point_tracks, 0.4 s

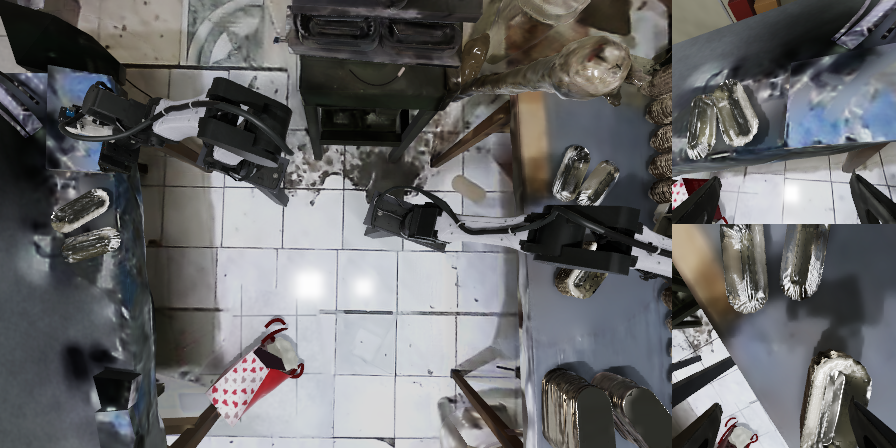R 607 34 722, 6 -29 96, 85 51 10, 91. L -529 -170 766, -81 21 54, -4 -95 30, 91. Camera 860, 3 -6 -100
0: (661.2, 261.0, 0.608)
1: (593.2, 226.6, 0.717)
2: (632.2, 252.1, 0.728)
10: (133.3, 132.2, 0.701)
11: (112.4, 130.3, 0.783)
12: (104.4, 172.3, 0.750)

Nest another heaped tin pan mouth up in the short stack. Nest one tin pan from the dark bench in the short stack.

0: (670.3, 217.2, 0.600)
1: (596.4, 196.7, 0.716)
2: (640.8, 219.8, 0.720)
10: (124.2, 145.2, 0.724)
11: (93.2, 152.1, 0.789)
12: (105.8, 193.5, 0.769)
